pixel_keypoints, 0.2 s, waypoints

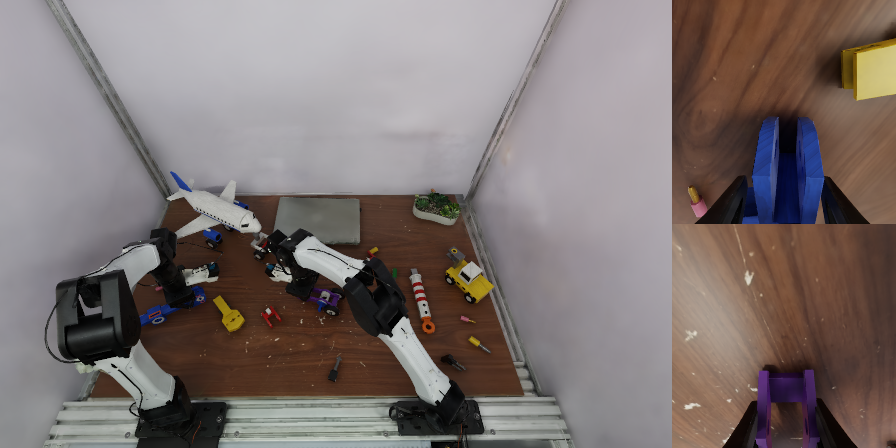R -89 204 953, 3 62 78, 33 -75 58, 36. L -434 213 929, -1 61 79, 50 69 -52, 55. Camera 896, 1 -63 -78

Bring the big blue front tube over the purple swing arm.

R467574502469614505474596497 L339582512357626511352599507
